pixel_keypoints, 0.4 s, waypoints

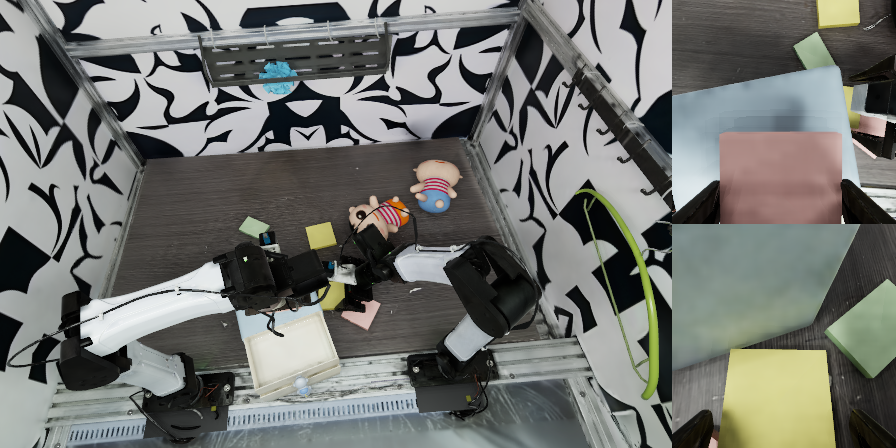R 7 173 938, -63 46 63, -3 -82 57, 87. L -115 143 751, -2 19 98, 99 -16 5, 73. Camera 909, -2 -55 -83

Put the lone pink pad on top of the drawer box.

R535578509504631510502578506 L432612475459603480421614480
